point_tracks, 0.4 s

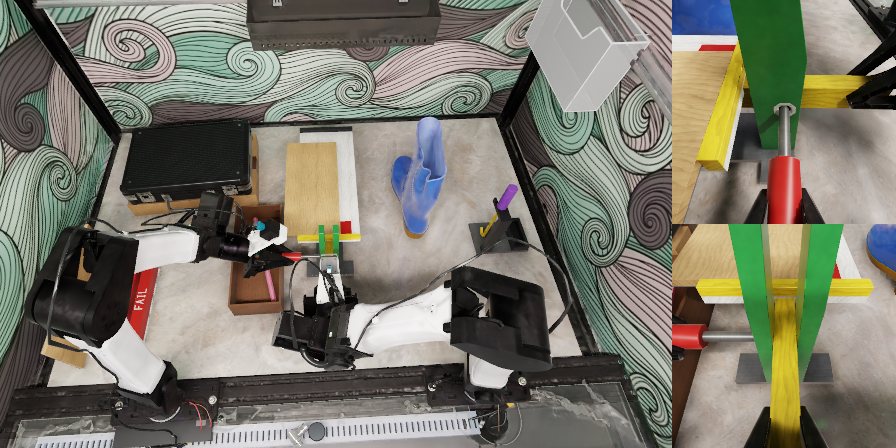R -12 123 826, -3 -48 88, 100 -3 1, 16. L -103 74 862, 89 21 39, 3 85 -53, 17. Camera 853, -1 -52 -85
0: (331.2, 323.2, 0.721)
1: (321.7, 283.2, 0.826)
2: (339.0, 282.6, 0.826)
10: (233.4, 247.4, 0.815)
11: (288.1, 265.7, 0.853)
12: (288.7, 250.2, 0.872)

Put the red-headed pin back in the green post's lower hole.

0: (332.0, 325.3, 0.728)
1: (326.6, 283.7, 0.831)
2: (336.2, 283.3, 0.831)
10: (239.5, 247.7, 0.818)
11: (293.9, 262.7, 0.859)
12: (294.2, 254.5, 0.870)
